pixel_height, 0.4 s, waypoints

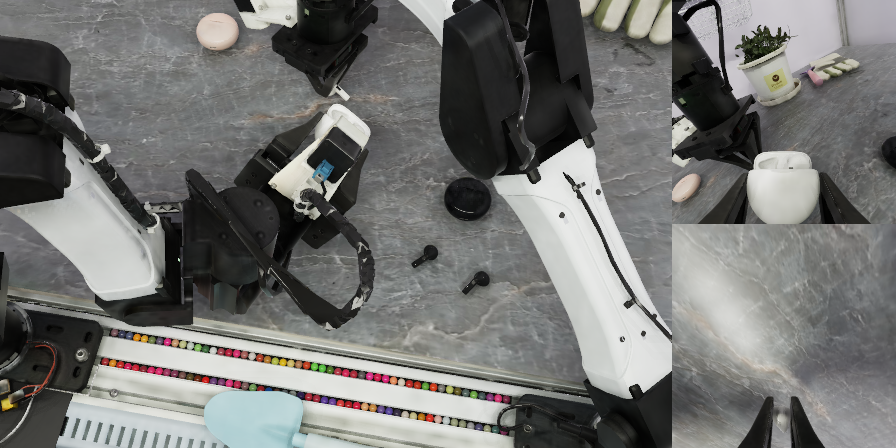R -14 657 494, -2 100 -7, 59 7 81, 15. L -3 599 378, 51 12 85, 76 39 -51, 49. Camera 695, 0 90 44, 100 0 0

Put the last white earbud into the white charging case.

R344044120505567532497 L335142097500500500458
